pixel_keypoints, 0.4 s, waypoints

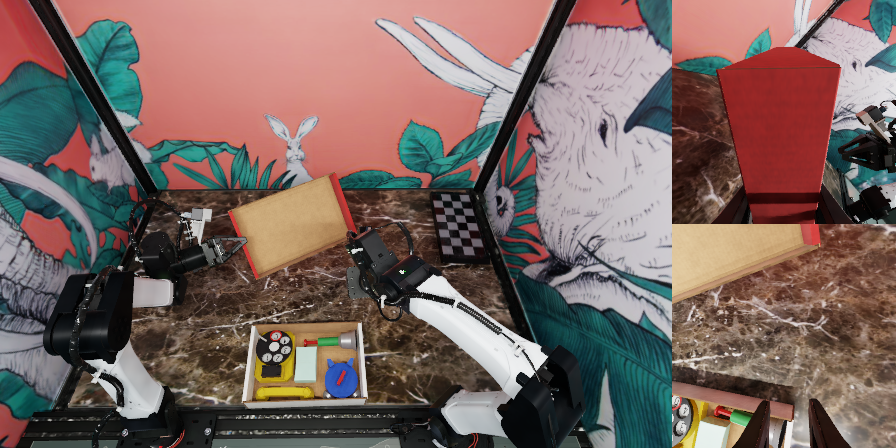R 58 127 791, -18 12 98, 98 -8 19, 26. L -237 41 856, 90 -34 28, 31 5 -95, 43. Camera 870, 0 -64 -77

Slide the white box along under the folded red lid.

R540626457519630464542627458 L347556484395527517395527469
